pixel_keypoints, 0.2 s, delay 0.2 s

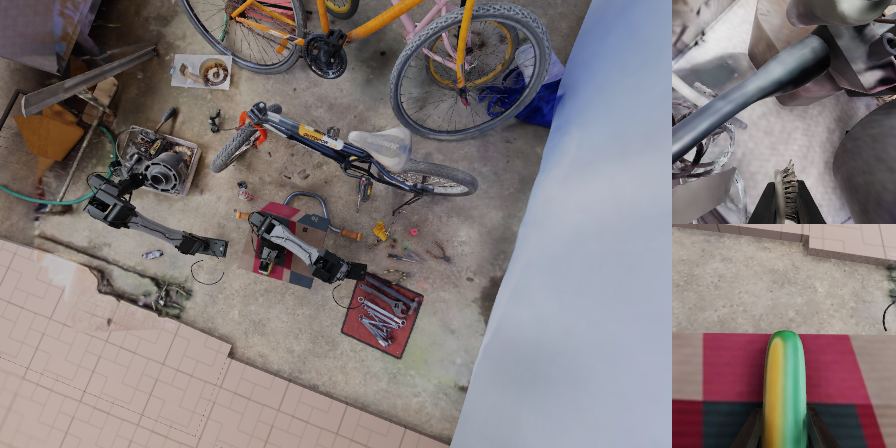R -265 147 1139, -26 71 65, -95 -30 -6, 30. L -951 -239 1384, 13 -58 80, 91 -25 -33, 14. Camera 1445, 1 -8 -100

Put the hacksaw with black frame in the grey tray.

R439524500437555499432553501 L291444499310426501307428497
